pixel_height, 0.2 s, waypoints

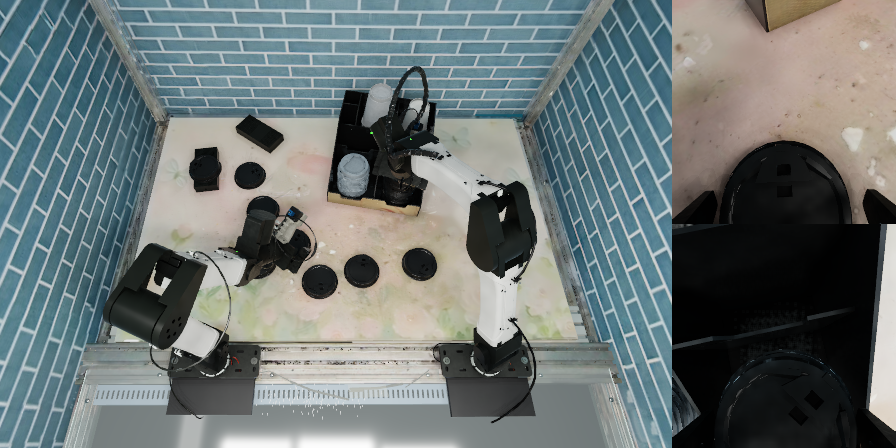R 186 829 595, 20 87 46, 93 -3 -37, 91. L -97 912 432, 45 71 54, 77 0 -64, 94. Camera 936, 1 88 47, 100 -1 0

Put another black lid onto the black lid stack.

R402174099498498502498 L293243015498498502501
